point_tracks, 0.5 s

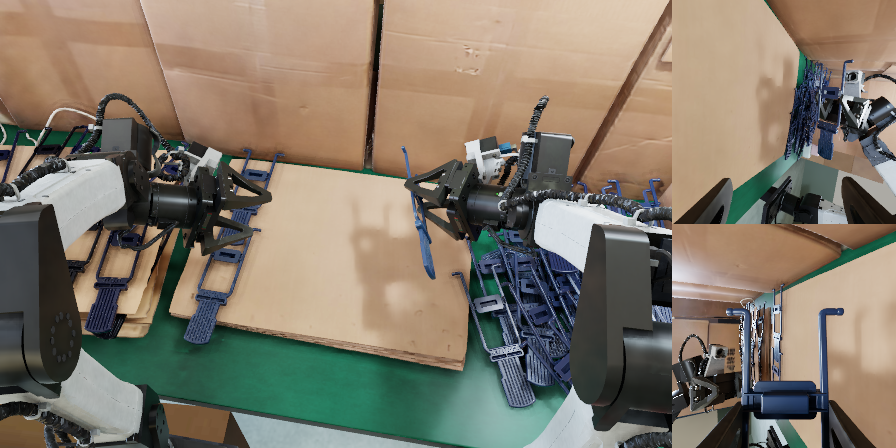R 124 -41 763, -78 -15 61, 43 58 70, 55. L -117 -14 730, 87 8 48, 43 -60 -67, 76. Camera 728, 0 -60 -80
0: (498.5, 206.8, 0.690)
1: (411.3, 180.2, 0.736)
2: (427.4, 211.4, 0.789)
10: (166.0, 205.7, 0.672)
11: (264.8, 192.3, 0.698)
12: (243.0, 234.3, 0.762)

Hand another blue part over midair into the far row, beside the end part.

0: (444.9, 210.7, 0.688)
1: (370.6, 157.3, 0.709)
2: (369.4, 188.6, 0.759)
10: (204.4, 206.9, 0.687)
11: (292.6, 168.6, 0.671)
12: (293.6, 215.0, 0.748)
